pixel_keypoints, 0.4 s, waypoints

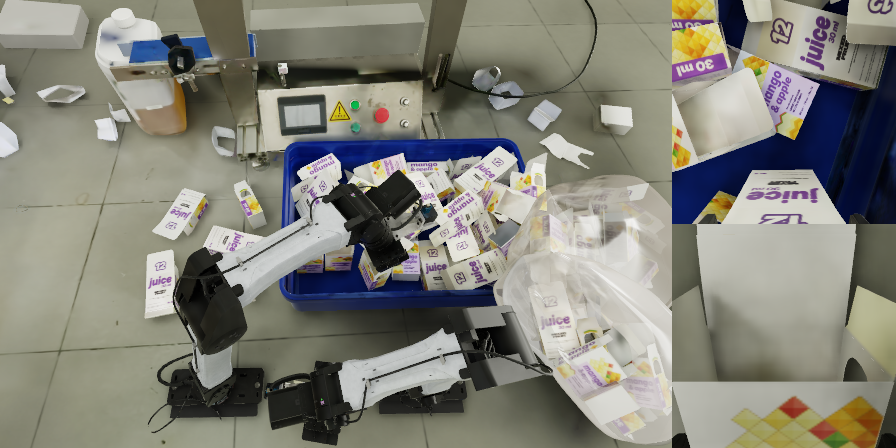R -24 371 752, -8 49 87, 15 -86 50, 94. L 114 53 768, 37 32 87, 35 83 -45, 63. Camera 875, 2 -49 -87

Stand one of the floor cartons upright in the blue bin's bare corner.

R492760501484816498493721502 L541513487564544509538508492
